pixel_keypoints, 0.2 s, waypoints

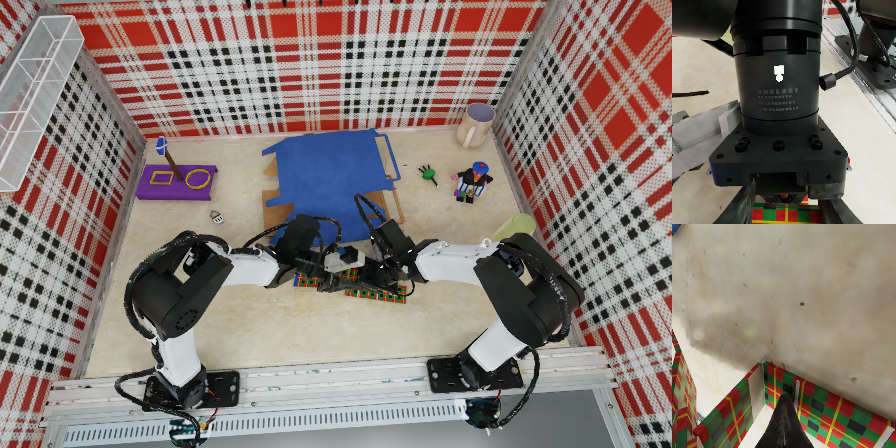R 57 154 908, -55 40 73, 83 36 43, 0. L 53 125 857, 90 30 31, -11 86 -50, 45. Camera 874, 0 -52 -86

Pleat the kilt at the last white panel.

R555574504522596505529599505 L473563520517597525519568515
